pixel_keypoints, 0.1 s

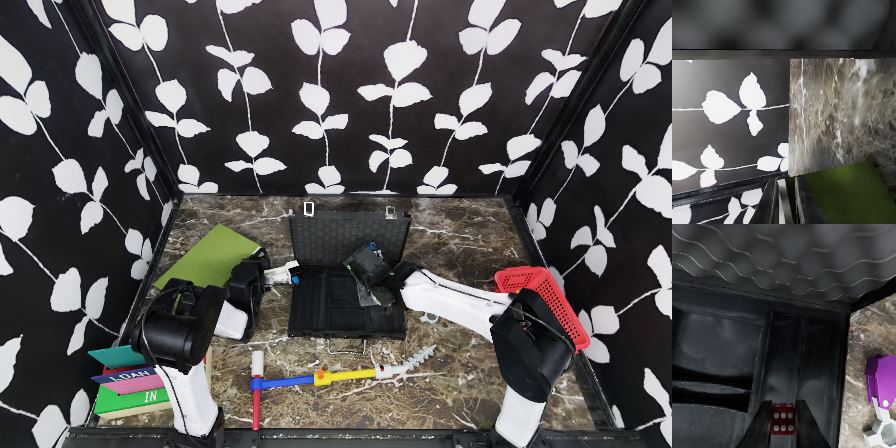R 105 161 912, 2 13 99, 99 -15 0, 15. L -198 82 970, 3 -59 81, 0 81 59, 13. Camera 893, 1 -64 -77

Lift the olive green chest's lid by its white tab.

R563601463553601467561599467 L413586482425544482424533487
